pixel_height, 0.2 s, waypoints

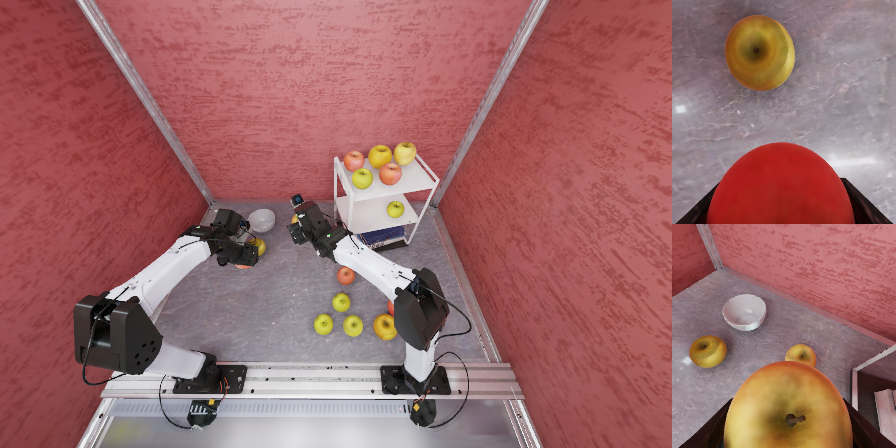R -111 571 478, -40 54 74, 85 -7 52, 72. L -317 671 394, 3 95 31, 100 0 -10, 73. Camera 799, 1 77 64, 100 -1 0

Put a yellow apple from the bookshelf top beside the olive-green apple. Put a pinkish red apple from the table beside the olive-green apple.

R295223204502500503459 L236255131503492500460
